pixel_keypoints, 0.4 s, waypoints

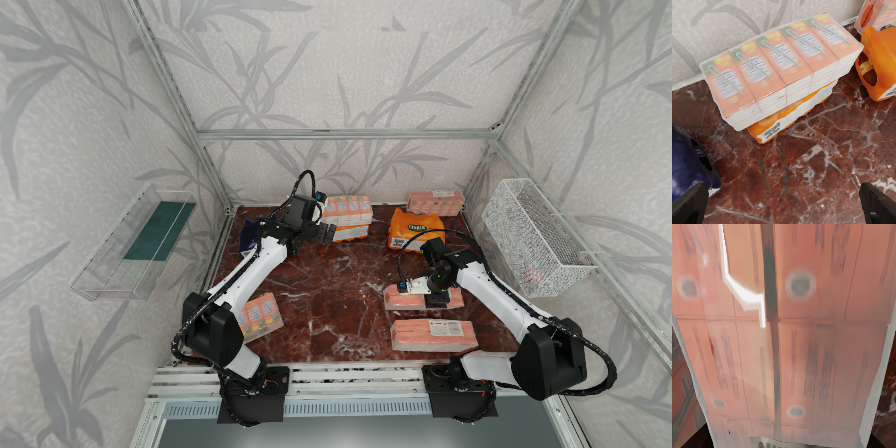R 298 234 820, -1 56 83, -1 -83 56, 71. L -52 6 831, 32 -11 94, 91 33 -27, 93. Camera 901, -1 -64 -77

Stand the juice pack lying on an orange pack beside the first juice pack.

R605593492596631492592608471 L469510500
